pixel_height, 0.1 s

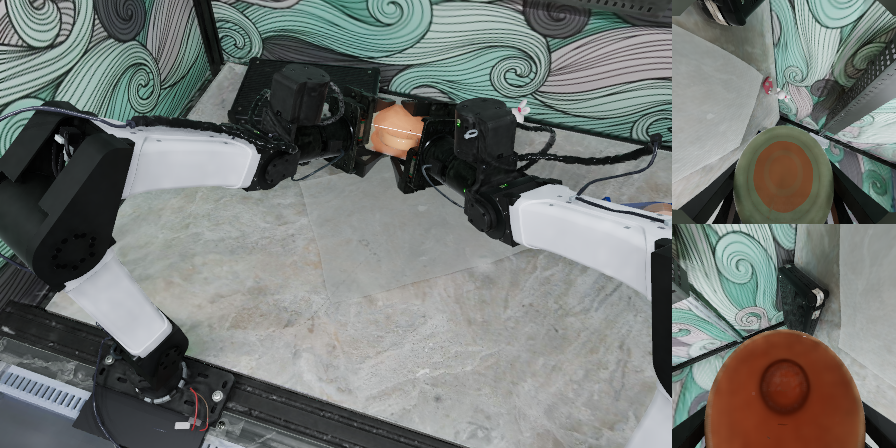R 106 502 538, -44 32 84, -12 90 -41, 84. L 73 503 551, 76 35 54, 13 -91 40, 80. Camera 703, 0 81 59, 100 0 0

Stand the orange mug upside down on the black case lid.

R404133201500500500512 L381129197499501500459
